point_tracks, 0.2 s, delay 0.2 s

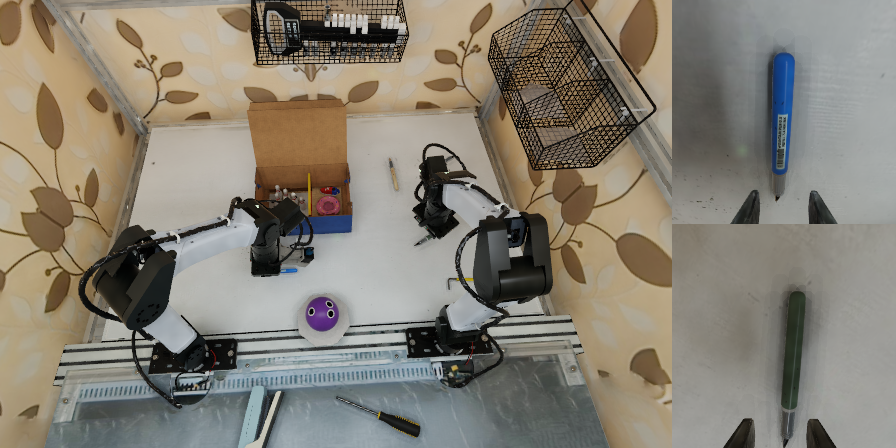R 258 13 947, 12 38 92, 58 72 -38, 30. L -175 113 901, -10 48 87, 8 88 -47, 30. Camera 889, -1 -48 -88
0: (437.5, 210.4, 0.837)
1: (424.8, 222.2, 0.956)
2: (437.5, 235.7, 0.937)
10: (264.8, 248.3, 0.797)
11: (268.1, 276.8, 0.890)
12: (268.3, 258.8, 0.913)

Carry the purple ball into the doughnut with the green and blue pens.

0: (421.9, 222.9, 0.826)
1: (425.6, 223.3, 0.942)
2: (437.9, 237.3, 0.922)
10: (242.7, 247.6, 0.787)
11: (265.8, 275.1, 0.878)
12: (266.6, 256.5, 0.901)
